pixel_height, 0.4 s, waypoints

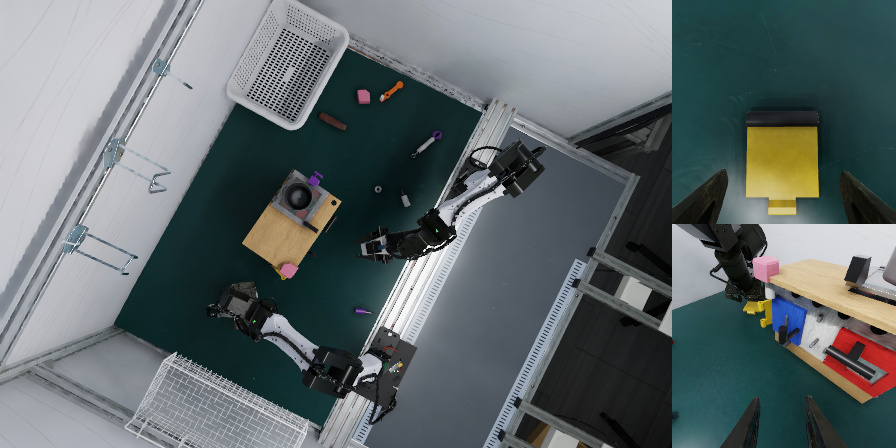R 62 1222 -17, -92 35 -15, -17 -1 99, 36. L -300 1339 -186, -51 86 -4, -6 1 100, 91. Camera 1378, 0 100 4, 100 0 0

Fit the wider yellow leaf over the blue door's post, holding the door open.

R357249156500500500501 L236303029501500502501
